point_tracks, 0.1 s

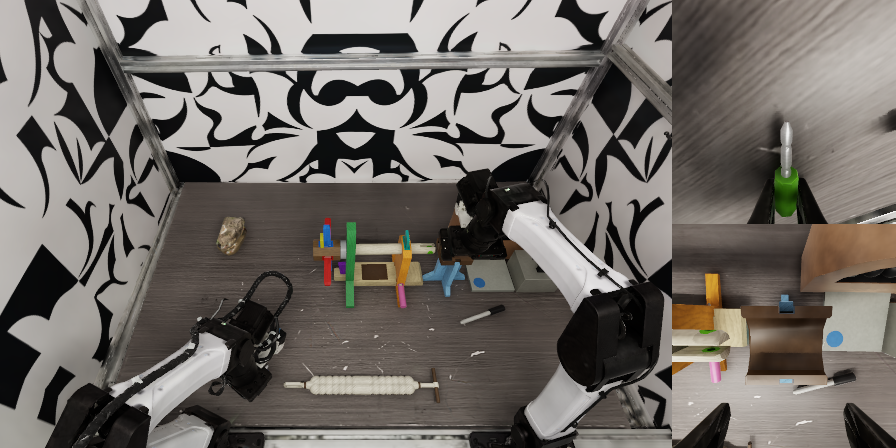R 284 69 860, 1 42 91, 100 -2 0, 80. L -186 351 835, 0 64 77, 80 46 -38, 13. Camera 882, 0 -63 -78
0: (480.8, 233.2, 0.751)
1: (440.4, 255.1, 0.859)
2: (485.0, 254.1, 0.860)
10: (239.8, 366.1, 0.742)
11: (256.0, 390.0, 0.828)
12: (245.0, 380.6, 0.841)

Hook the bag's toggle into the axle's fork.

0: (480.7, 233.3, 0.751)
1: (440.5, 255.1, 0.859)
2: (485.0, 254.1, 0.860)
10: (239.6, 365.0, 0.736)
11: (253.3, 387.2, 0.825)
12: (246.7, 381.4, 0.832)
